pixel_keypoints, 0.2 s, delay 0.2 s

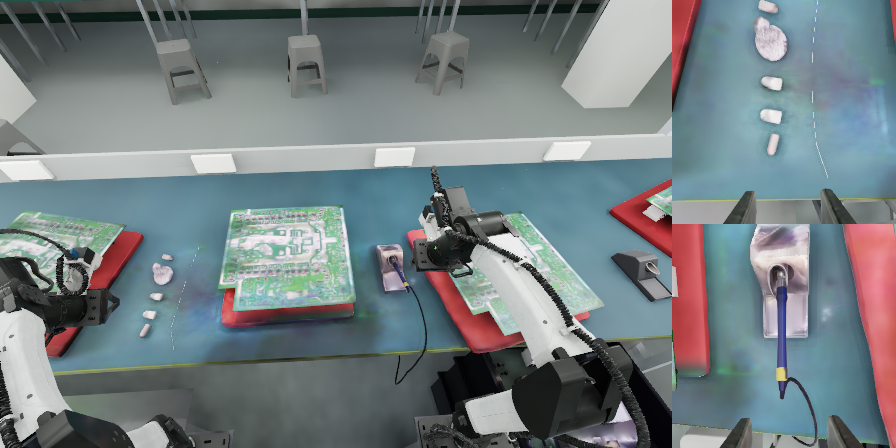R 205 92 738, -16 34 93, 99 3 16, 40. L -491 169 659, -3 13 99, 100 -4 3, 35. Camera 830, 0 -64 -77

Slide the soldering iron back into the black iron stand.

done
